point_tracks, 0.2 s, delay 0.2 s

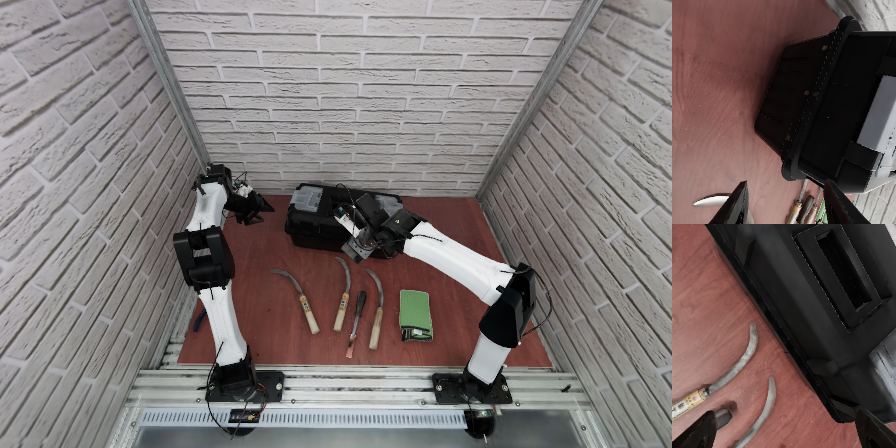R 71 42 806, -18 8 98, 66 -73 18, 93. L -244 -34 946, 55 25 79, 73 -61 -32, 52. Camera 878, 2 -64 -77
0: (372.6, 236.9, 0.688)
1: (347.5, 252.6, 0.796)
2: (372.4, 224.4, 0.816)
10: (236.6, 203.6, 0.851)
11: (272.6, 207.7, 0.935)
12: (259.1, 220.6, 0.958)

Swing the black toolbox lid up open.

0: (373.5, 219.6, 0.734)
1: (348.1, 241.7, 0.830)
2: (360.2, 208.3, 0.859)
10: (236.6, 203.6, 0.851)
11: (272.5, 207.7, 0.935)
12: (259.2, 220.6, 0.958)
